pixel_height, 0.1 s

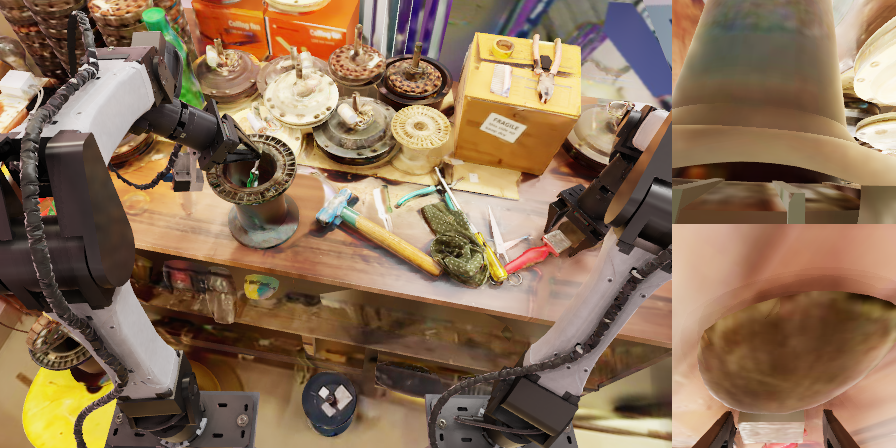R 416 670 409, -21 97 -13, 50 -1 -87, 57. L -131 519 478, 66 72 21, -35 5 94, 4. Camera 686, 0 84 55, 100 -1 0

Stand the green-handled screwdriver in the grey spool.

R562240016500500500501 L255162150495501503496
